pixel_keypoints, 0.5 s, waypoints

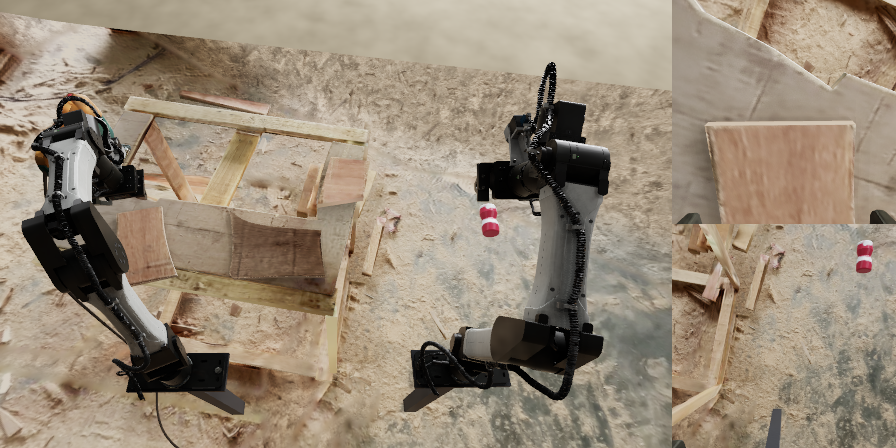R 320 -73 791, -1 2 100, 100 0 1, 94. L -490 -61 966, -6 35 93, 98 -17 13, 75. Camera 1640, 1 -50 -87

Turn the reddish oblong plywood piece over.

R696431500 L275415549318451539275462538
